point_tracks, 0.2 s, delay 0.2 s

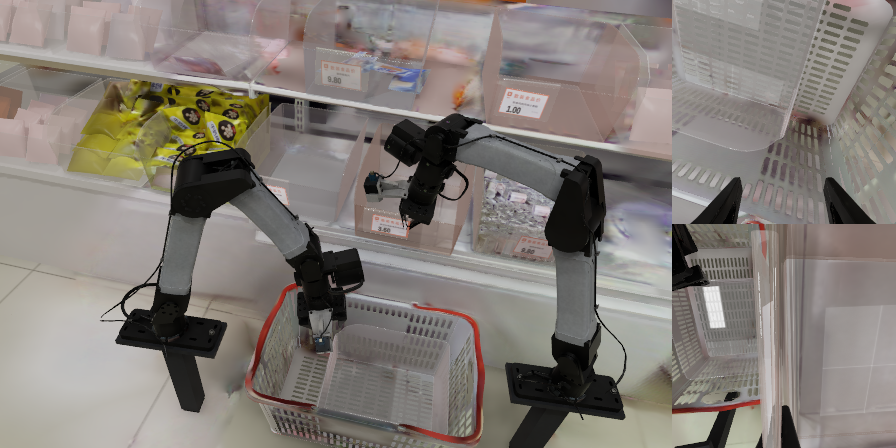R 155 0 1001, -17 65 75, 27 -70 66, 3. L -22 229 1067, 14 69 71, -99 13 7, 59. Camera 1118, 4 -76 -64
0: (425.5, 184.6, 0.912)
1: (407.3, 227.9, 0.993)
2: (409.2, 220.4, 1.009)
10: (317.9, 293.1, 0.982)
11: (309.4, 325.9, 1.069)
12: (343.6, 321.9, 1.064)

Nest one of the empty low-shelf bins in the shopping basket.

0: (424.2, 186.2, 0.880)
1: (407.5, 230.1, 0.964)
2: (409.0, 223.1, 0.977)
10: (301.9, 263.5, 0.956)
11: (293.4, 299.9, 1.042)
12: (327.5, 289.0, 1.051)
